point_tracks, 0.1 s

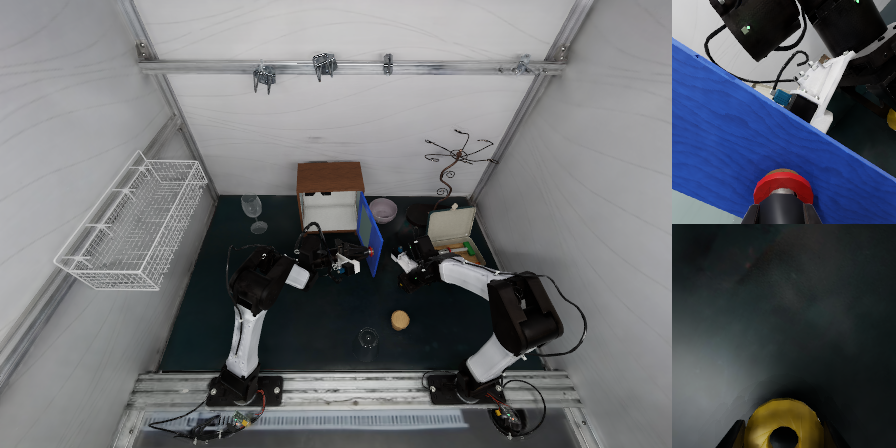R 242 203 951, -20 39 90, 84 -41 36, 43. L 92 94 898, 98 -14 13, 10 95 30, 23. Camera 883, 1 -64 -77
0: (421.9, 274.7, 0.843)
1: (398.4, 286.6, 0.939)
2: (412.0, 277.8, 0.962)
10: (328.0, 258.2, 0.883)
11: (364.3, 258.5, 0.905)
12: (363.4, 246.3, 0.892)

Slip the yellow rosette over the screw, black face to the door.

0: (422.6, 270.3, 0.829)
1: (398.8, 279.8, 0.930)
2: (410.2, 272.3, 0.949)
10: (329.3, 258.0, 0.883)
11: (364.8, 253.4, 0.907)
12: (365.3, 249.9, 0.892)
